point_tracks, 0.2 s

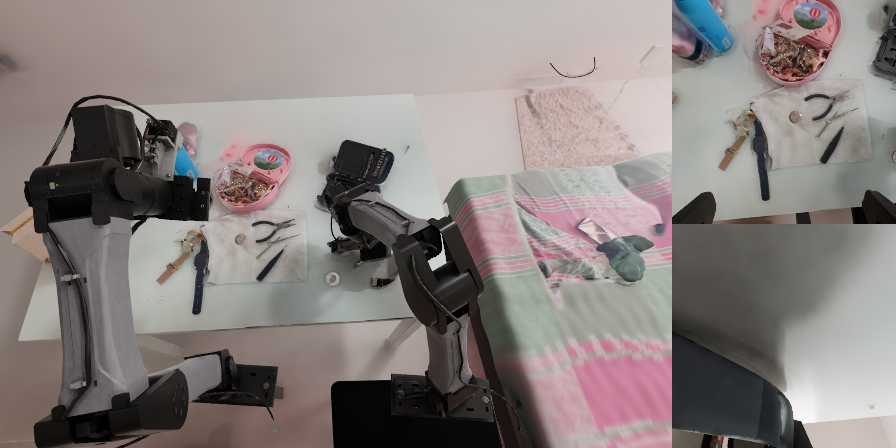R 127 59 867, 50 32 80, -2 -92 38, 5. L -268 -45 602, 1 -4 100, 100 6 0, 92. Camera 827, 0 -46 -89
0: (366.2, 233.4, 0.770)
1: (387.3, 252.5, 0.862)
2: (386.5, 243.0, 0.872)
10: (143.1, 195.3, 0.482)
11: (214.0, 200.0, 0.602)
12: (149.8, 196.4, 0.602)

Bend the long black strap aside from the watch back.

0: (373.7, 230.5, 0.758)
1: (387.8, 250.3, 0.857)
2: (387.3, 242.4, 0.865)
